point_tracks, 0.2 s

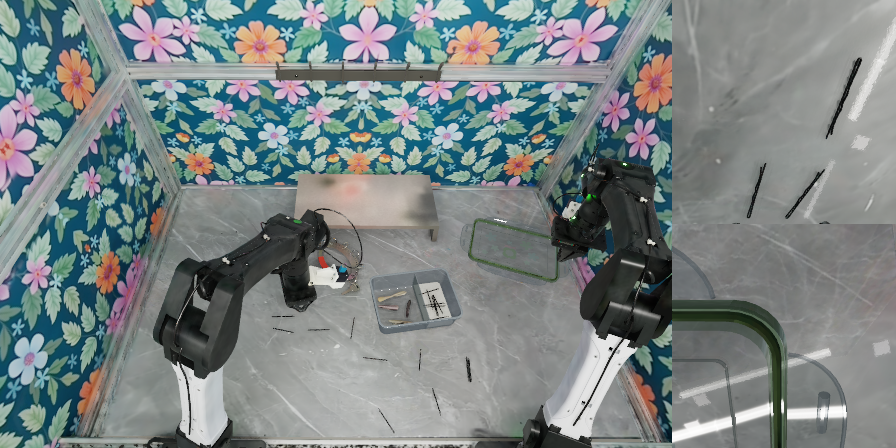R 511 74 883, -1 65 76, 94 27 -22, 1. L -82 180 894, 1 68 74, 28 71 -65, 31. Camera 886, 0 -63 -78
0: (587.9, 222.1, 0.791)
1: (556.4, 255.4, 0.885)
2: (566.3, 258.0, 0.880)
10: (295.7, 271.6, 0.806)
11: (302.6, 311.6, 0.877)
12: (297.7, 293.1, 0.911)

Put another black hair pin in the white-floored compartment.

0: (587.8, 222.0, 0.791)
1: (556.7, 255.4, 0.885)
2: (566.1, 257.9, 0.880)
10: (279.2, 279.4, 0.819)
11: (283.0, 317.0, 0.895)
12: (284.9, 296.5, 0.928)
